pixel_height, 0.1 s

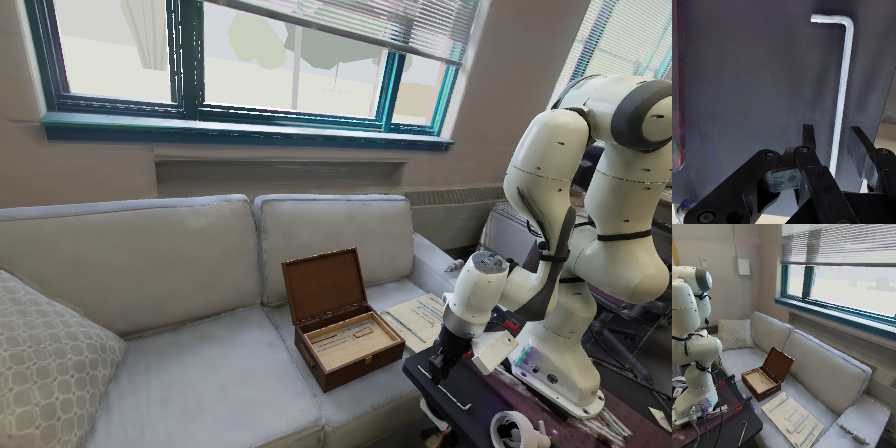R 363 643 559, 1 100 0, -79 1 -62, 27. Camera 991, 7 43 90, 99 -16 0

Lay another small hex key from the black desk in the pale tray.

R438381337499500501501
